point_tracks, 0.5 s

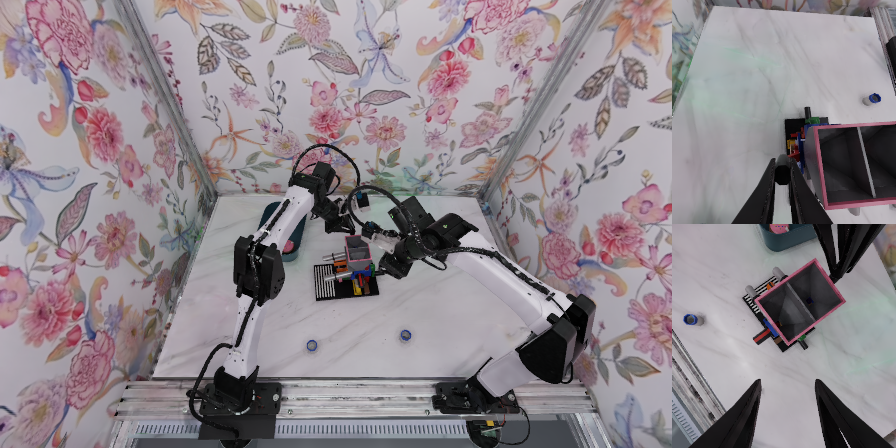R 136 100 771, -32 35 88, 51 -72 47, 55. L 46 13 889, 64 48 60, 5 75 -66, 16. Camera 882, 1 -63 -77
0: (411.6, 249.0, 0.665)
1: (380.6, 272.3, 0.753)
2: (392.5, 250.5, 0.788)
10: (325.1, 208.4, 0.817)
11: (351.5, 232.7, 0.877)
12: (350.5, 223.9, 0.900)

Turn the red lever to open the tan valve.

0: (411.6, 249.1, 0.665)
1: (380.7, 272.3, 0.753)
2: (392.6, 250.6, 0.788)
10: (316.7, 211.0, 0.822)
11: (343.5, 234.8, 0.882)
12: (342.7, 226.4, 0.905)
